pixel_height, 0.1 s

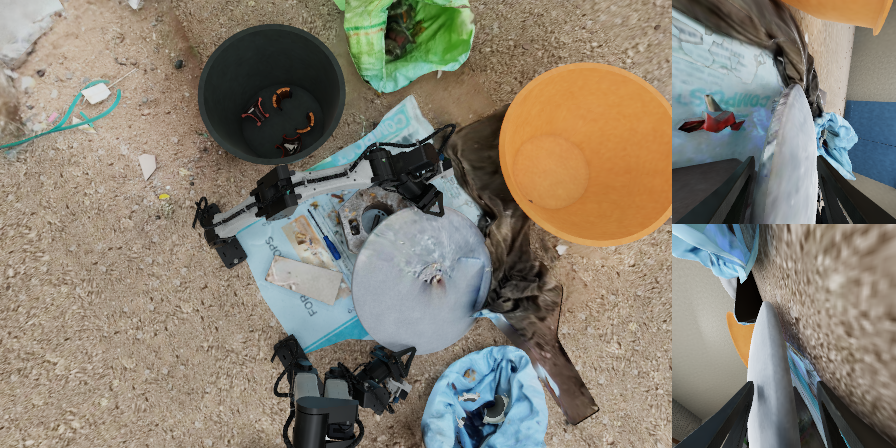R 196 1079 -226, 79 34 51, -42 91 5, 63. L 261 982 159, 66 58 -48, 35 -80 -48, 63. Camera 1121, 0 99 12, 100 0 0

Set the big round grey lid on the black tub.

R411348048499502496496 L434213123499500502496
